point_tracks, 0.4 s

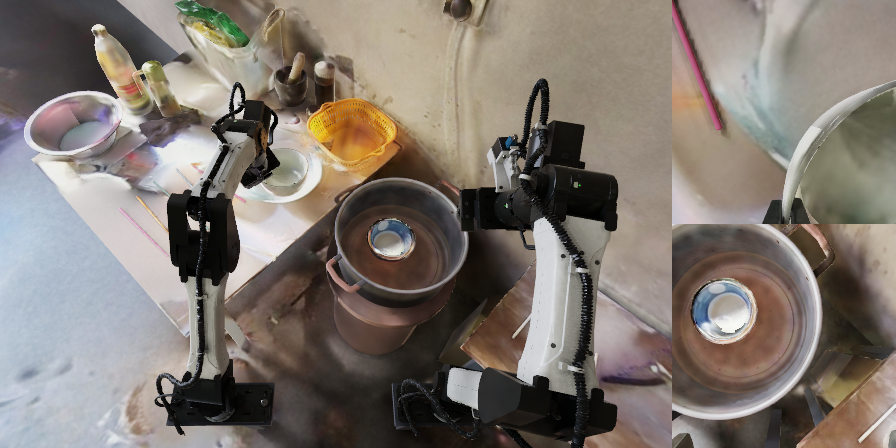R 269 -19 677, -4 6 100, 100 -2 4, 94. L -198 -119 976, -11 22 97, 81 -55 22, 4. Camera 877, 2 -52 -86
0: (523.1, 206.0, 0.558)
1: (455.7, 213.7, 0.675)
2: (518.7, 212.7, 0.680)
10: (254.1, 159.6, 0.860)
11: (262.6, 175.1, 0.979)
12: (254.4, 180.1, 0.973)

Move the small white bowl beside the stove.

10: (261.5, 159.0, 0.827)
11: (272.0, 168.1, 0.948)
12: (265.1, 172.4, 0.946)
